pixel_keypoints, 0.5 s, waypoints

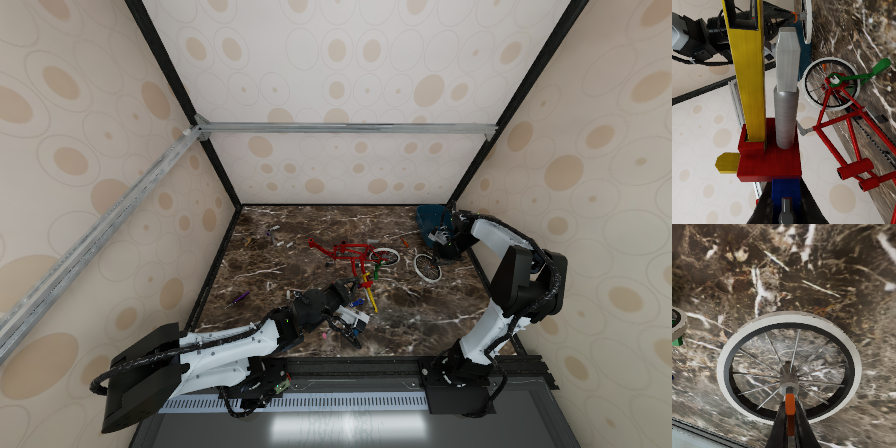R 378 153 792, -29 63 72, 95 16 25, 6. L 58 172 617, 72 -40 56, -34 50 80, 13. Camera 793, 1 -65 -76

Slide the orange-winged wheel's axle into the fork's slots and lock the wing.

R609515557584530567586530567 L504542635536527574538522591
